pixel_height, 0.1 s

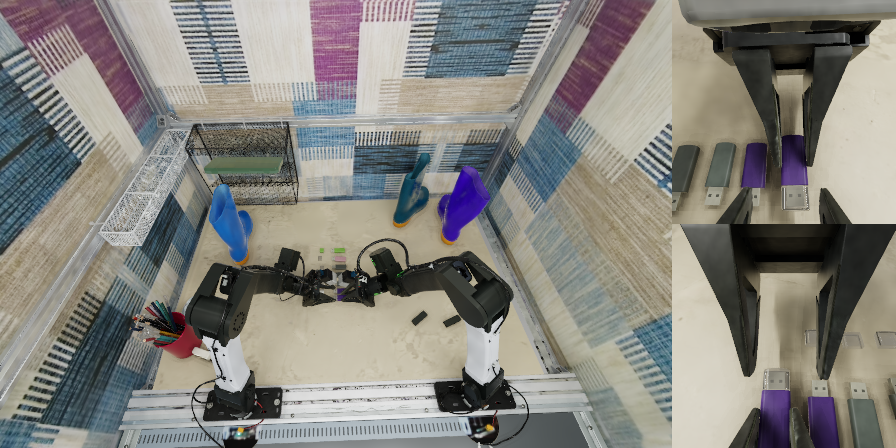R 17 864 407, -84 54 -5, -5 3 100, 18. L -26 851 412, 86 52 2, 2 1 -100, 40. Camera 896, -1 77 64, 100 1 0

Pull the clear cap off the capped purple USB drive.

R345296030501502499486 L332296029497499504501
